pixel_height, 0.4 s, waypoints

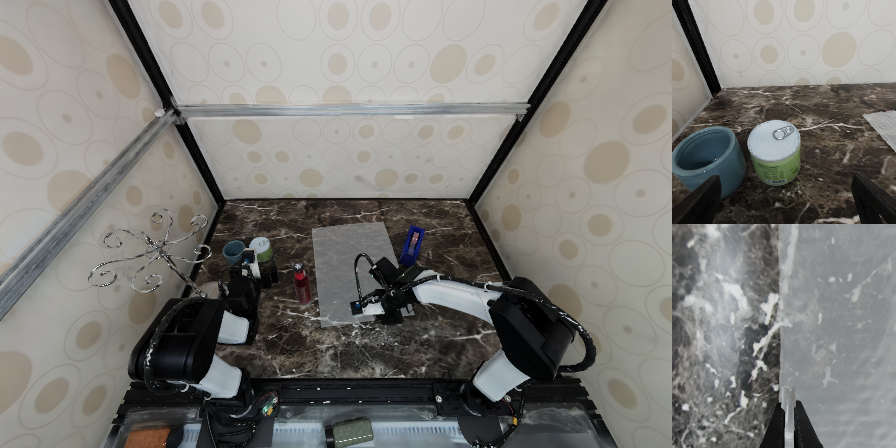R 137 779 271, -26 97 -5, -14 1 99, 8. L -251 690 421, -8 18 98, 100 7 7, 95. Camera 796, 0 77 64, 100 -1 0

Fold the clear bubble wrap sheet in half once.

R378316020501501499492
